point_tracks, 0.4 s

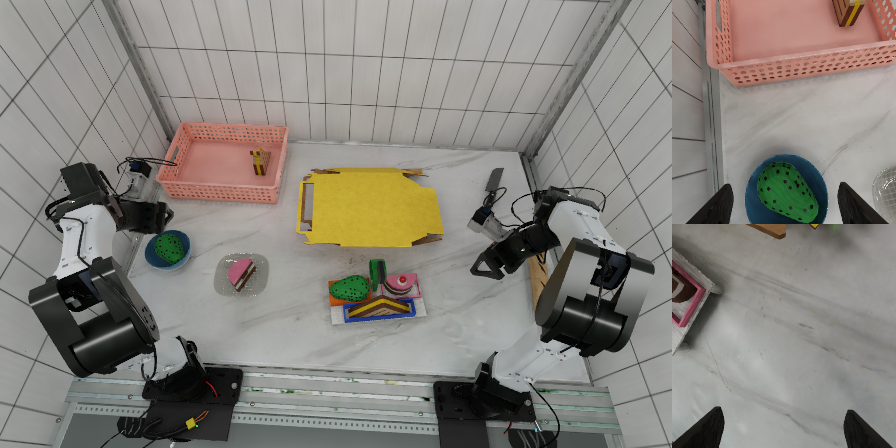R 347 91 867, -42 42 81, 71 -41 58, 74. L -414 -26 855, 12 -9 99, 98 17 -10, 74. Camera 856, 1 -56 -83
0: (527.0, 243.8, 0.770)
1: (474.4, 272.9, 0.840)
2: (493.6, 253.8, 0.895)
10: (120.4, 216.4, 0.736)
11: (175.4, 216.2, 0.850)
12: (137.4, 209.5, 0.859)

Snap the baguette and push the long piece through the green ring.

0: (564.8, 245.6, 0.745)
1: (511.3, 271.5, 0.837)
2: (547.5, 267.6, 0.856)
10: (120.5, 216.6, 0.736)
11: (175.5, 216.3, 0.850)
12: (137.5, 209.6, 0.859)
